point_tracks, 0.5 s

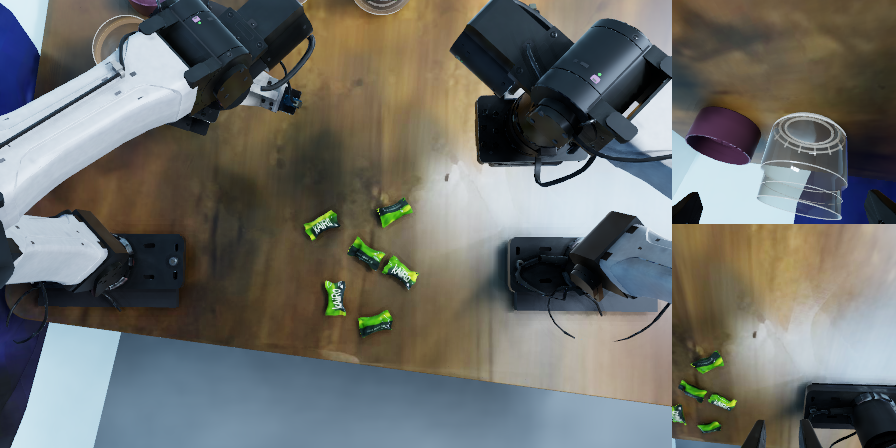R 187 -86 706, 1 6 100, 100 -2 -1, 21. L -173 -191 774, -35 -31 88, -36 92 18, 95. Camera 864, -1 -6 -100
0: (543.1, 119.5, 0.586)
1: (490.5, 144.7, 0.706)
2: (528.7, 143.9, 0.706)
10: (207.9, 72.7, 0.667)
11: (174.3, 108.0, 0.784)
12: (205.5, 15.0, 0.763)

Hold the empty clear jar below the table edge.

0: (543.1, 119.5, 0.586)
1: (490.9, 144.7, 0.706)
2: (528.2, 143.9, 0.706)
10: (172.6, 52.8, 0.697)
11: (132.8, 100.8, 0.803)
12: (165.5, 13.0, 0.801)
